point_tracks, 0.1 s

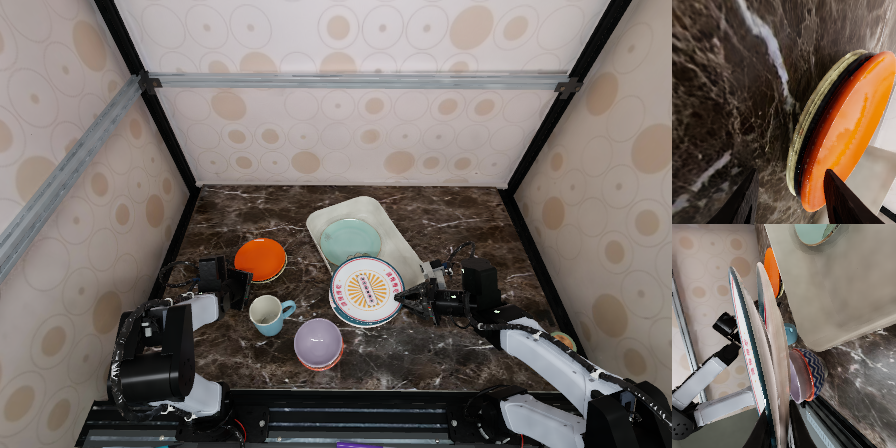R 150 177 783, -90 2 44, 33 69 64, 12. L -252 167 952, 19 -5 98, 19 -98 -8, 46. Camera 874, 0 -63 -77
0: (453.4, 303.3, 0.730)
1: (398.3, 295.3, 0.773)
2: (401.2, 302.8, 0.793)
10: (226.8, 292.7, 0.834)
11: (250.1, 271.2, 0.949)
12: (246.1, 293.2, 0.954)

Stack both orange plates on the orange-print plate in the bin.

0: (454.4, 296.6, 0.724)
1: (399.9, 284.6, 0.771)
2: (401.4, 288.5, 0.786)
10: (226.5, 291.3, 0.834)
11: (248.4, 276.8, 0.951)
12: (247.2, 283.5, 0.953)
